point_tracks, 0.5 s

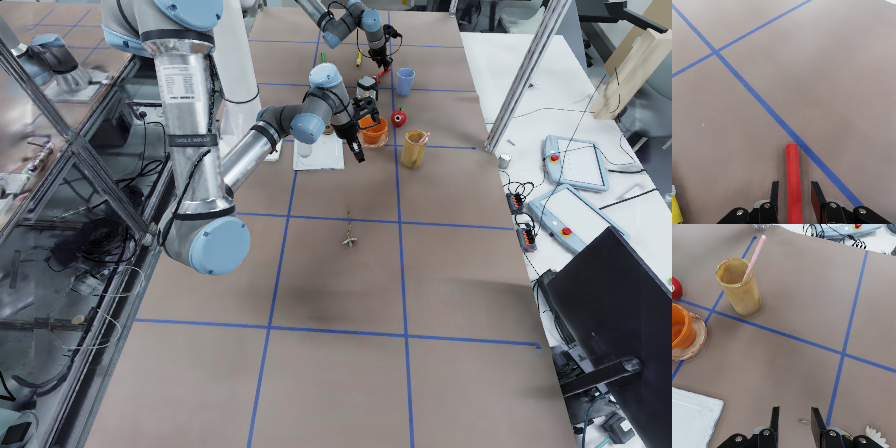R 74 -221 1109, 33 46 82, 26 79 -55, 35. L 232 -773 1710, 28 22 93, 72 60 -36, 36. Camera 1006, 0 -57 -82
0: (347.7, 129.0, 1.010)
1: (356.7, 149.1, 1.124)
2: (361.8, 160.7, 1.093)
10: (378.9, 50.3, 1.598)
11: (387.4, 69.5, 1.700)
12: (378.7, 64.6, 1.720)

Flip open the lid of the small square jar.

0: (347.7, 129.0, 1.010)
1: (356.7, 149.0, 1.124)
2: (361.8, 160.8, 1.093)
10: (360.9, 36.3, 1.524)
11: (376.4, 60.6, 1.591)
12: (370.6, 52.5, 1.637)
